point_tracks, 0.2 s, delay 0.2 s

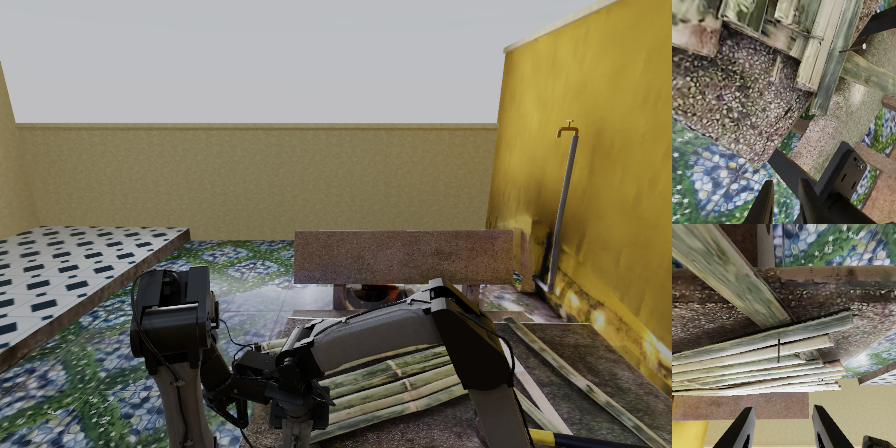R -62 373 697, 2 62 78, -100 -1 3, 43. L -193 399 726, 49 87 2, 55 -29 -78, 20. Camera 655, 0 -96 -29
0: (298.0, 400.9, 0.603)
1: (320.3, 415.7, 0.696)
2: (288.1, 414.9, 0.698)
10: (211.5, 369.5, 0.724)
11: (244.2, 422.0, 0.710)
12: (237.4, 419.3, 0.742)

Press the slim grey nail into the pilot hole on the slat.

0: (300.0, 391.1, 0.599)
1: (320.2, 404.1, 0.697)
2: (287.3, 402.0, 0.698)
